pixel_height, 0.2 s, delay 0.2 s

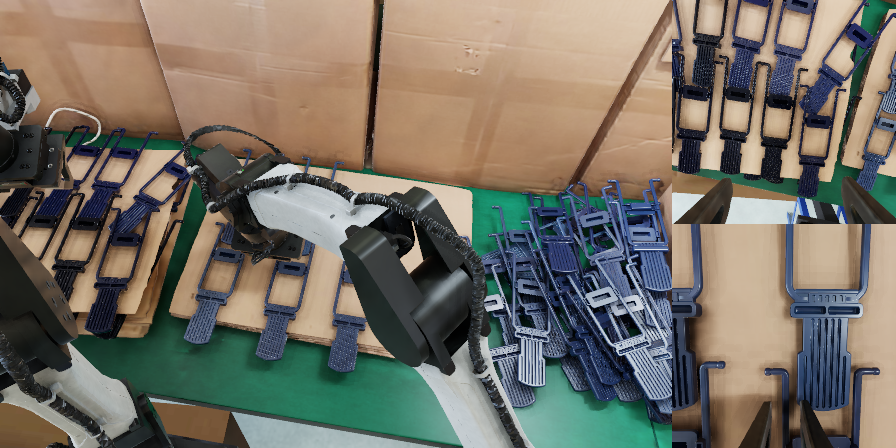R -90 683 470, 8 92 38, 98 -1 -18, 20. L -387 499 441, -1 94 33, 100 -1 7, 76. Camera 728, 0 80 60, 100 0 0

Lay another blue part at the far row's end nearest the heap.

R280238080499500500503 L035182230500500500501
